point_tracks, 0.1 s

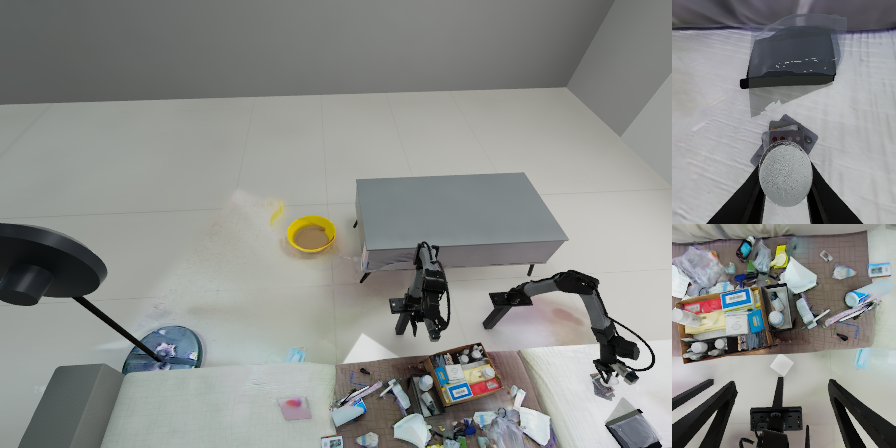R 370 447 1313, 3 93 37, -100 4 -2, 93. L 1217 693 1424, 16 98 14, -97 18 -15, 36. Camera 1601, 0 -65 -76
0: (428.4, 308.6, 1.269)
1: (439.8, 332.2, 1.315)
2: (412.5, 333.6, 1.312)
10: (608.2, 354.8, 1.407)
11: (604.1, 381.2, 1.420)
12: (614.6, 378.1, 1.428)

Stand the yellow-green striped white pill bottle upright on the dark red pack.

0: (428.4, 308.6, 1.269)
1: (439.9, 332.2, 1.315)
2: (412.5, 333.6, 1.312)
10: (608.7, 355.2, 1.406)
11: (605.4, 382.1, 1.415)
12: (615.2, 379.5, 1.421)
